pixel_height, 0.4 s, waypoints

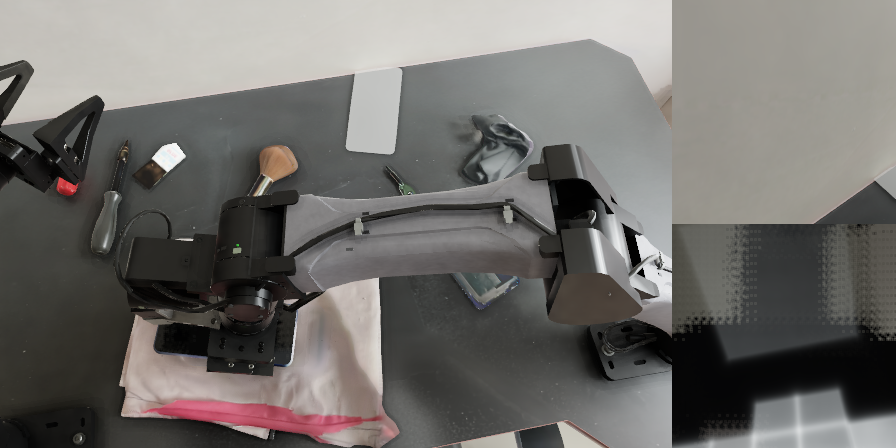R -107 622 153, -18 98 0, 6 1 100, 76. L -279 427 345, 49 2 87, 87 -1 -49, 91. Camera 667, 0 91 42, 100 0 0

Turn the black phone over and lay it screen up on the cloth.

R264330037500501490486 L054090241500500500501
